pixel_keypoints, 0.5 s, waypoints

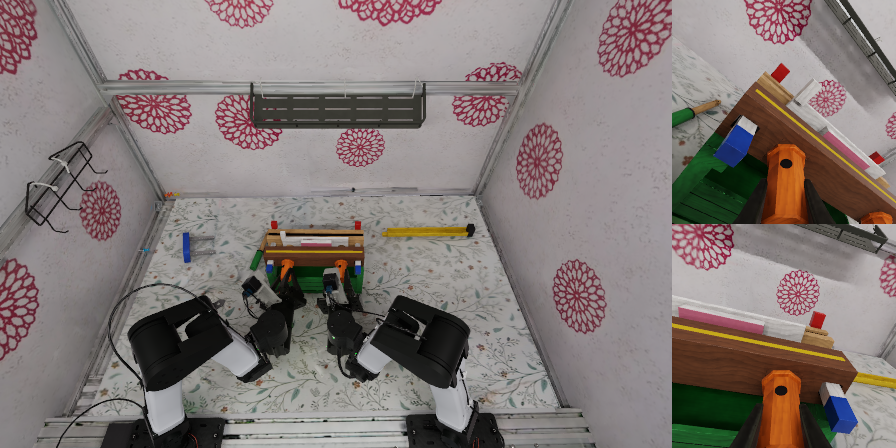R 12 130 855, 2 -77 63, 97 -14 -20, 26. L -125 129 858, 2 -77 64, 75 -41 -52, 26. Camera 881, -1 -64 -77

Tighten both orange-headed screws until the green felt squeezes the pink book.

R503640504497571493511575515 L445640502458576522443572483
